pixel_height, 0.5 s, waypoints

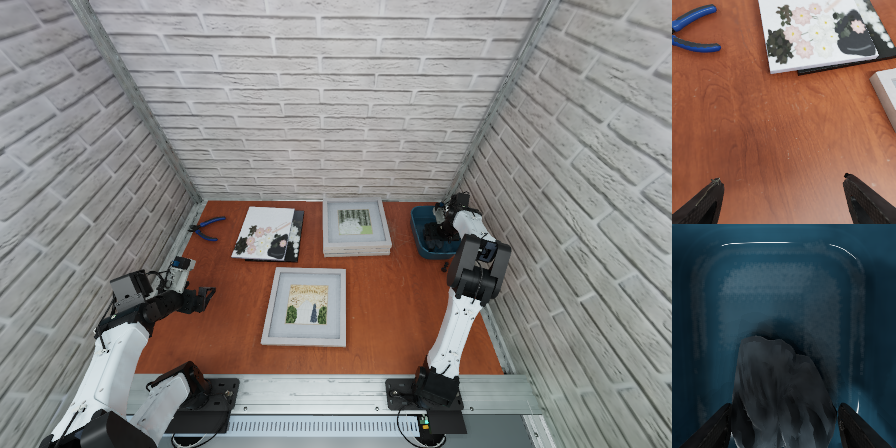R 407 763 558, 2 93 36, 100 -2 -1, 74. L -409 679 300, 15 71 69, 98 0 -21, 83. Camera 802, 1 78 63, 100 -1 0

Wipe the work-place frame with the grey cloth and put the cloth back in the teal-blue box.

R433238029501498501512 L199288123500500500499
